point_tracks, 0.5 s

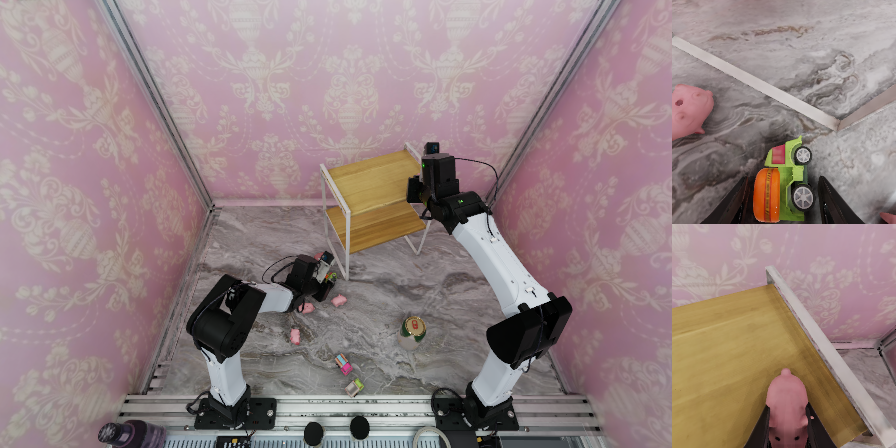R 235 -113 808, 5 -36 93, 100 2 -5, 24. L -34 192 992, 46 2 89, 78 47 -41, 51. Camera 906, -1 -63 -77
0: (432.0, 194.7, 0.697)
1: (413.0, 183.0, 0.809)
2: (429.1, 183.1, 0.807)
10: (306.6, 286.9, 0.885)
11: (334.2, 286.6, 0.977)
12: (318.2, 275.0, 1.006)

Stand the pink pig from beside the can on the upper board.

0: (432.6, 195.1, 0.694)
1: (407.2, 183.4, 0.807)
2: (434.9, 183.5, 0.804)
10: (306.7, 286.7, 0.885)
11: (329.7, 283.1, 0.985)
12: (322.6, 277.9, 0.998)
